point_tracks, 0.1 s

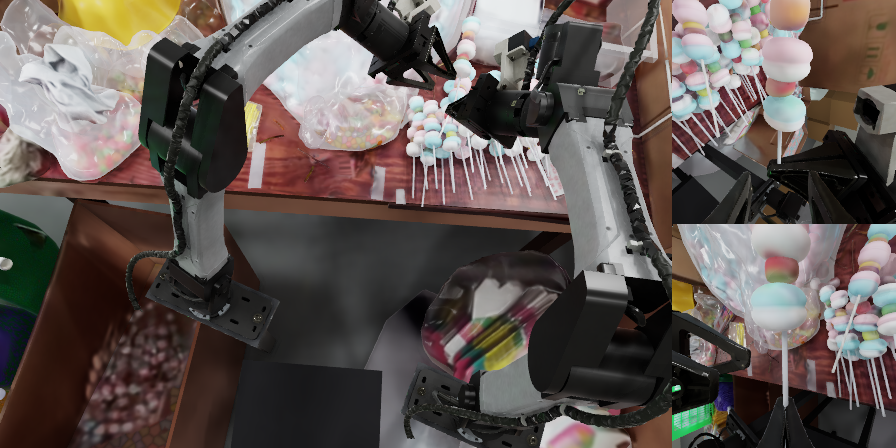R 176 -169 714, -51 -23 83, 76 34 56, 3. L 150 -214 703, 79 40 46, 54 -10 -83, 41. Camera 814, 0 -34 -94
0: (520.4, 113.8, 0.615)
1: (449.2, 106.7, 0.708)
2: (458.6, 113.8, 0.721)
10: (376.9, 29.6, 0.647)
11: (453.8, 70.3, 0.678)
12: (423.9, 85.1, 0.728)

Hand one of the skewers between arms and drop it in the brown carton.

0: (520.4, 114.0, 0.615)
1: (449.5, 107.1, 0.708)
2: (458.2, 113.7, 0.720)
10: (388.9, 30.9, 0.659)
11: (462.7, 75.2, 0.686)
12: (433.1, 88.7, 0.737)
